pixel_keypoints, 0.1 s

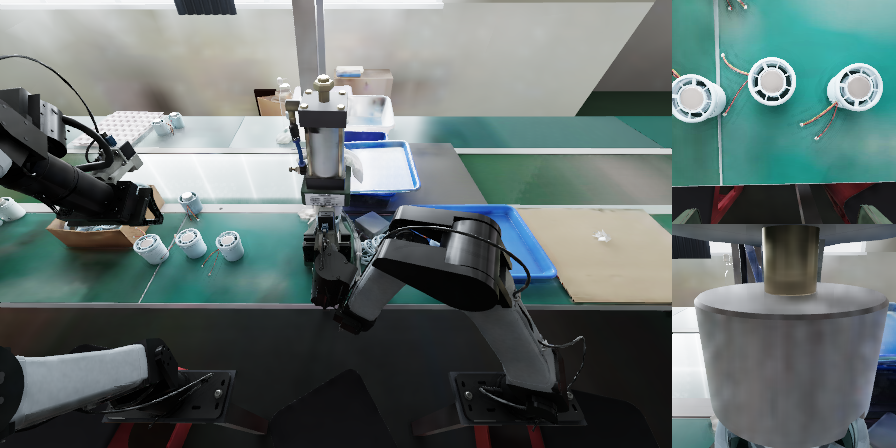R -18 -2 603, 1 -78 63, 100 0 -2, 54. L -371 -10 476, 2 32 95, 100 0 -2, 75. Camera 565, 0 -67 -74

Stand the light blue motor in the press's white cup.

R491565514480500513505499512 L240450501330492501277492501
